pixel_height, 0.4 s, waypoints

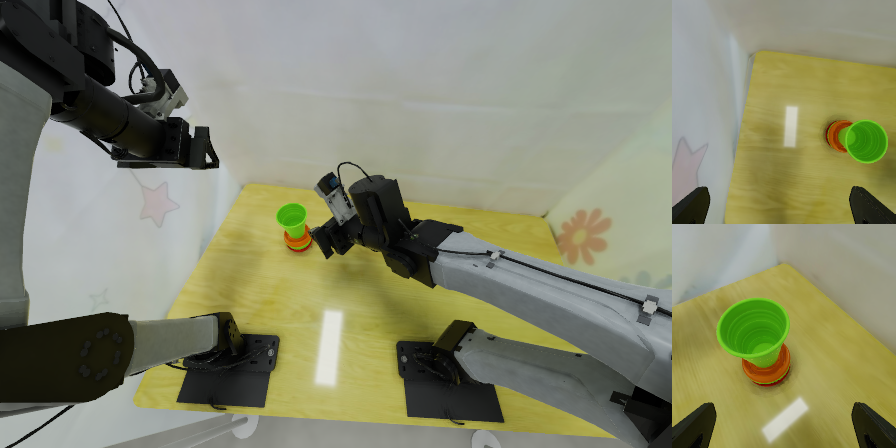R -30 419 297, -61 54 57, 69 3 72, 92. L -272 267 327, 3 88 48, 100 0 -6, 92. Camera 575, -2 82 57, 100 3 0

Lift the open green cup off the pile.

R314228138505489500500
